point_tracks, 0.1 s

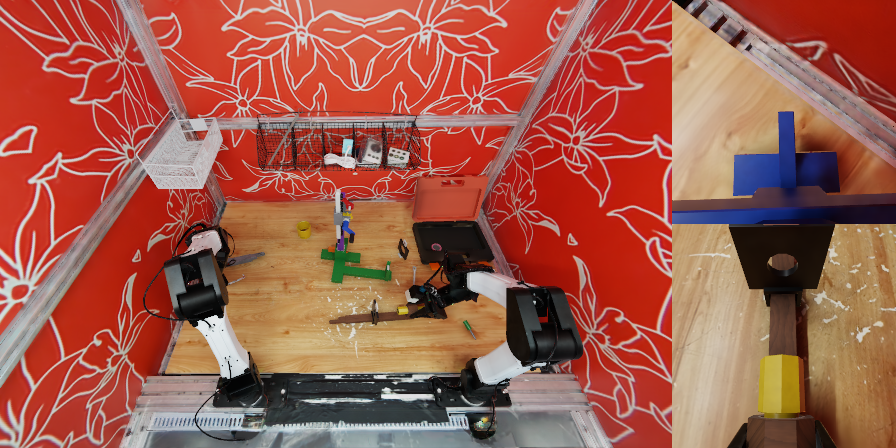R 241 271 858, -72 50 48, -8 -75 66, 32. L -426 228 897, -41 80 44, -60 -60 53, 18. Camera 881, -1 -65 -76
0: (447.0, 295.7, 0.800)
1: (414.5, 318.0, 0.841)
2: (410.1, 302.2, 0.875)
10: (215.0, 266.5, 0.845)
11: (205.1, 288.9, 0.908)
12: (209.2, 297.4, 0.887)

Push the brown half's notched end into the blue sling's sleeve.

0: (446.6, 296.2, 0.801)
1: (413.0, 313.7, 0.853)
2: (411.3, 307.7, 0.866)
10: (216.4, 266.6, 0.852)
11: (207.9, 288.7, 0.917)
12: (211.9, 297.1, 0.896)
